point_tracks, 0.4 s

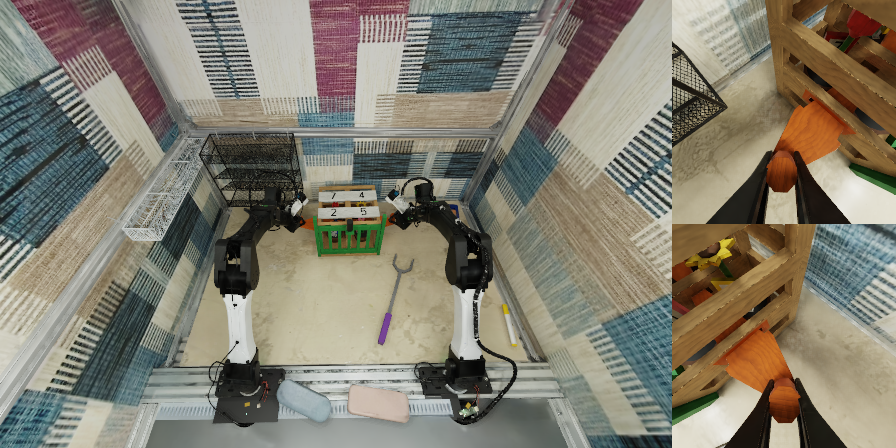R 234 -22 1054, -49 11 87, 69 -56 46, 22. L -145 -12 1054, 49 9 87, 72 52 -46, 21. Camera 897, -2 -64 -77
0: (414.8, 214.5, 0.950)
1: (389.9, 221.5, 1.044)
2: (395.8, 216.0, 1.063)
10: (281.1, 217.9, 0.949)
11: (304.0, 223.8, 1.044)
12: (297.4, 218.6, 1.063)

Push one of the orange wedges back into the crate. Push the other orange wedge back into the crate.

0: (413.8, 212.3, 0.946)
1: (391.5, 218.6, 1.048)
2: (394.4, 215.8, 1.056)
10: (282.0, 215.9, 0.948)
11: (302.4, 220.8, 1.049)
12: (299.2, 218.2, 1.058)
